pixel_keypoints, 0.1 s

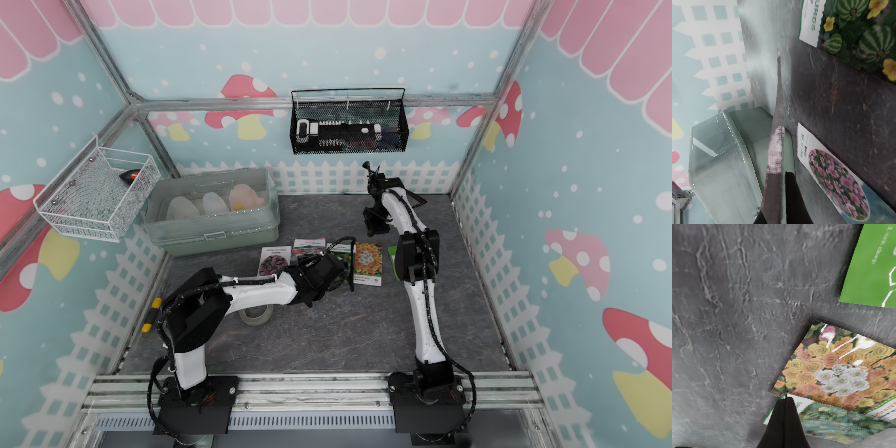R 126 35 1027, -16 60 78, 24 80 -56, 0. L -93 111 907, -20 -35 92, 1 93 36, 4. Camera 889, 0 -62 -78

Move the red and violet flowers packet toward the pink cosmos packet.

R556471451542497460544505461 L475584519469559515469553519
